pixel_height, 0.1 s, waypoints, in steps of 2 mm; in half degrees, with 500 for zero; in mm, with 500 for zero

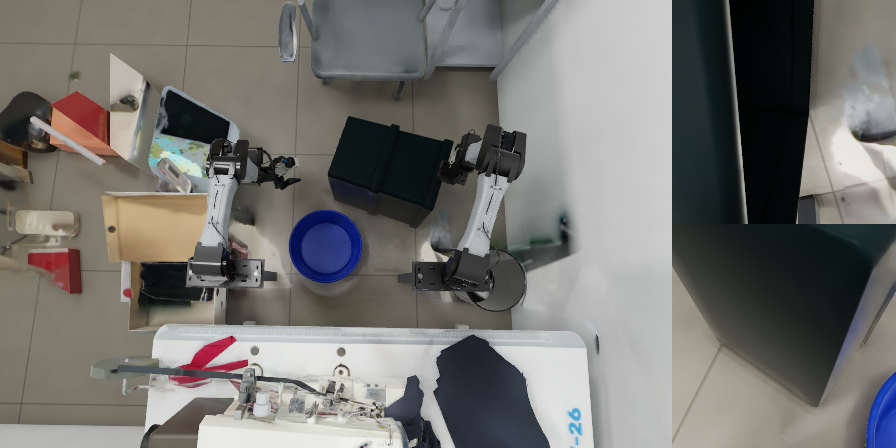R -157 1319 418, 80 55 24, 29 -1 -96, 66. L 410 1287 381, -8 100 2, 94 8 -32, 0. Camera 1705, 0 99 16, 100 0 0

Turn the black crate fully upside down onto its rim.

R296172192501501499501 L431177208502498511500
